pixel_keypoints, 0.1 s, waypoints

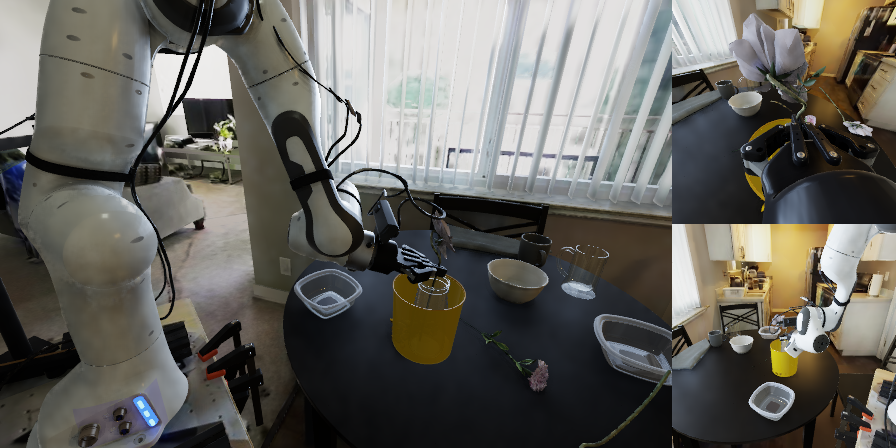R 232 106 725, 96 26 12, 1 41 -91, 6. Camera 608, 0 -91 -40

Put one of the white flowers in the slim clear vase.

R553552506599561520606578493
